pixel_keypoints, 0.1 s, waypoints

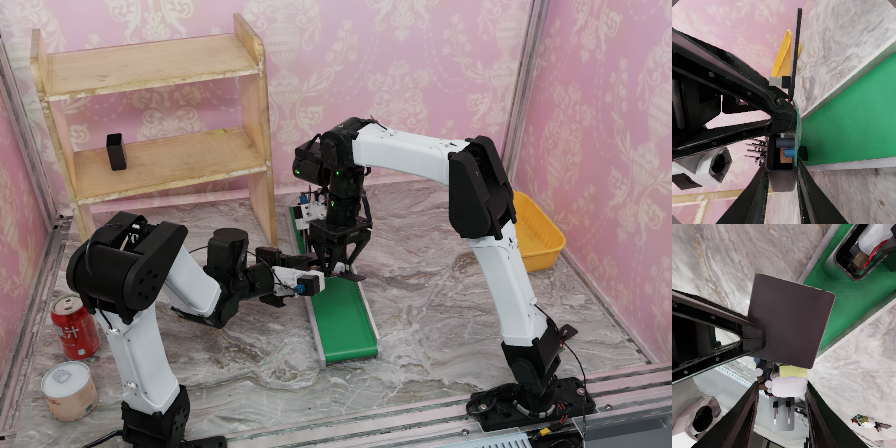R 1 76 1113, -11 92 38, 70 -20 68, 48. L -57 81 1138, 74 -16 65, 5 98 18, 28. Camera 852, 0 -81 -58

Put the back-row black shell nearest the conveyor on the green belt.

R505474501483567512509556504 L417586500471580499469548500
